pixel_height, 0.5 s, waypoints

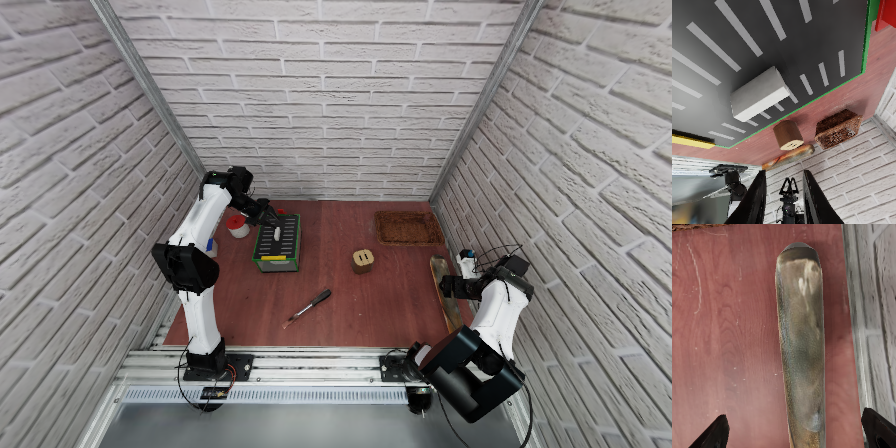R 415 668 268, 2 91 42, 100 0 -6, 95. L -220 599 482, 56 83 7, 38 -33 87, 28. Camera 810, 1 78 62, 100 -1 0

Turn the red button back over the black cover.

R456287142500500500499 L275214205508454526499
